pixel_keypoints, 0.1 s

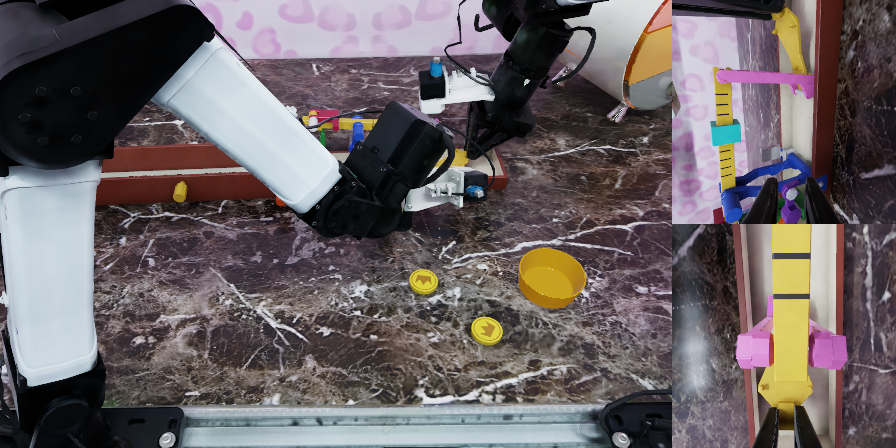R 191 -106 774, -30 66 69, 2 -71 70, 9. L 69 -66 716, 18 -27 95, 3 96 27, 20. Camera 540, -2 -70 -72

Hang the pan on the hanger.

R683283506631394505628379499 L544455500553444499553403501
